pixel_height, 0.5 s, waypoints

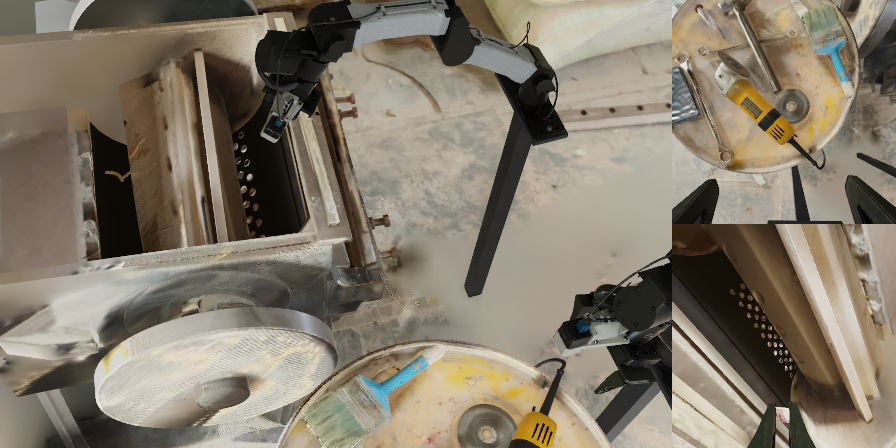R -115 1264 1001, -43 90 -7, -87 -39 31, 11. L 356 1112 451, -47 87 -17, -30 3 95, 92. Camera 1433, 0 85 52, 100 0 0

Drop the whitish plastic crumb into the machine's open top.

R269128144499497497499 L587358322500500500500
